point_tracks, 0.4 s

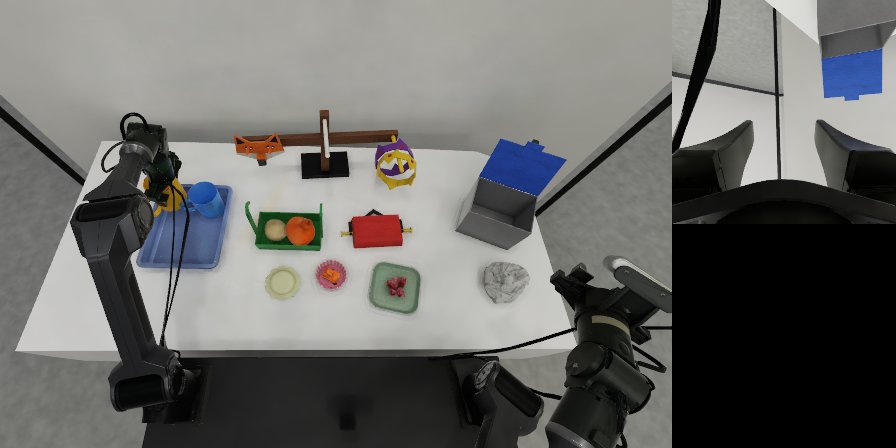R 441 98 553, 55 -37 75, -75 -61 26, 57. L -462 -94 894, -27 43 86, -9 88 -46, 78. Camera 859, 2 -46 -89
0: (600.4, 324.7, 0.464)
1: (619.3, 297.4, 0.543)
2: (575.5, 267.5, 0.563)
10: (158.1, 164.1, 0.791)
11: (160.7, 205.1, 0.871)
12: (172.7, 175.2, 0.917)

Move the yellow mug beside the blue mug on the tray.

0: (600.6, 324.6, 0.464)
1: (619.7, 297.7, 0.543)
2: (575.1, 267.3, 0.563)
10: (164.0, 172.6, 0.819)
11: (168.8, 204.9, 0.910)
12: (175.3, 187.9, 0.936)
